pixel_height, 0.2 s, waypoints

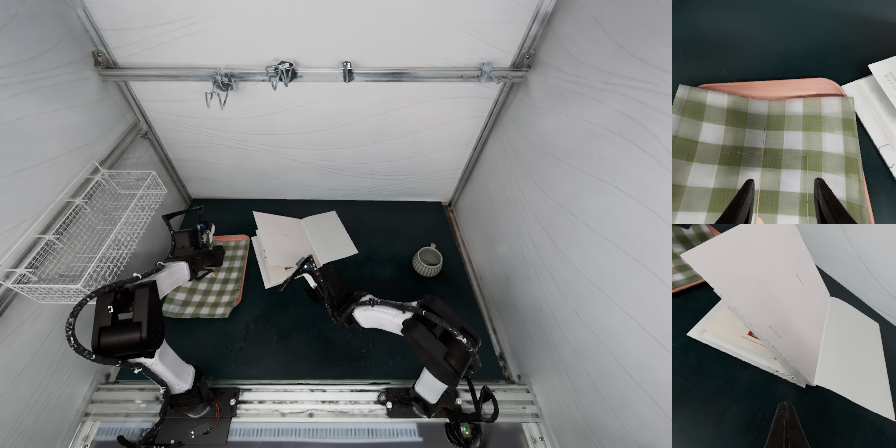R -74 794 440, -46 50 73, 71 -28 64, 0. L -420 831 547, 0 73 69, 100 0 0, 44. Camera 915, 0 78 63, 100 0 0

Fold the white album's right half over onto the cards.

R313279071473508509500 L217253084500499500501
